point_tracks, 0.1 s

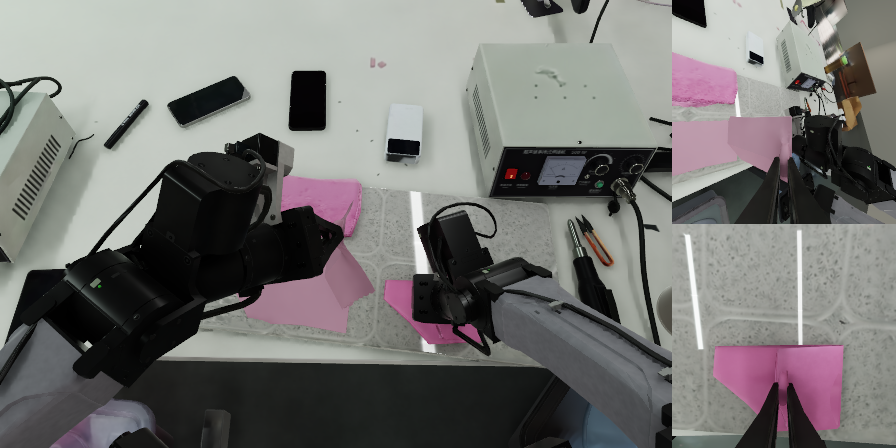R 159 118 700, 2 18 98, 100 4 -2, 9. L -7 12 506, 64 -16 75, 73 -17 -66, 8. Camera 701, 0 -51 -86
0: (457.4, 298.8, 0.582)
1: (428.9, 299.5, 0.700)
2: (447.5, 300.3, 0.700)
10: (245.6, 257.9, 0.416)
11: (339.1, 232.9, 0.497)
12: (320.9, 236.8, 0.516)

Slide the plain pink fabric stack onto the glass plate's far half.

0: (457.4, 298.9, 0.582)
1: (431.8, 299.6, 0.700)
2: (444.7, 300.1, 0.700)
10: (245.5, 257.9, 0.416)
11: (336.3, 233.5, 0.500)
12: (323.5, 236.3, 0.513)
